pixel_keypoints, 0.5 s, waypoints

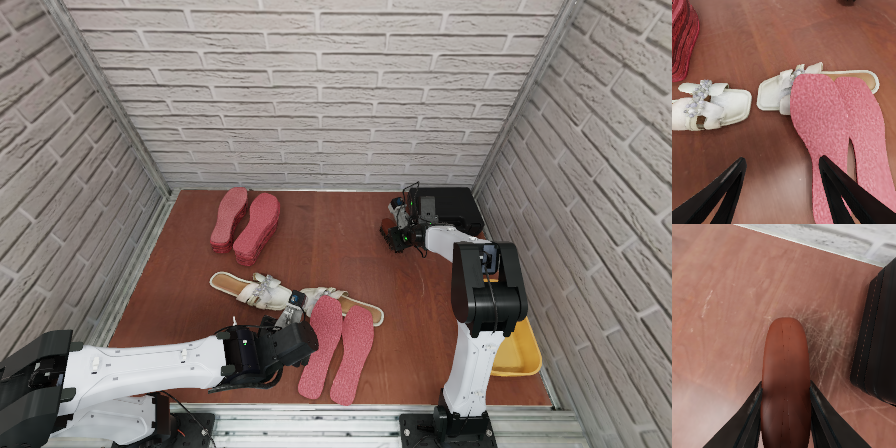R 190 37 939, -23 5 97, 93 -28 24, 43. L -98 255 705, 17 3 98, 94 31 -17, 74. Camera 802, 1 -63 -78

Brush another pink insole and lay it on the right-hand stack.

R578517500553521502566514499 L454743471489710479448689474
